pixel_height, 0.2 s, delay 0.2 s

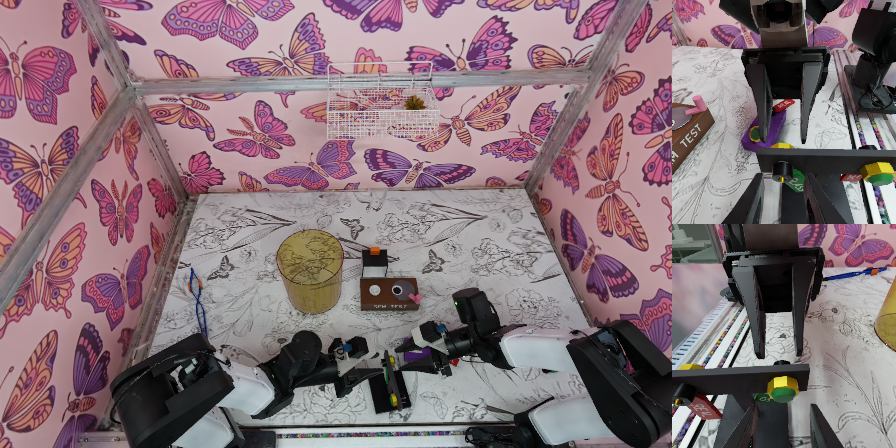R 131 793 276, -94 30 -16, -15 4 99, 35. L 69 783 262, 94 29 19, 20 0 -98, 29. Camera 887, -1 77 64, 100 2 0

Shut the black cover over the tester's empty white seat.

R415356111499496502501 L362366109498501503501
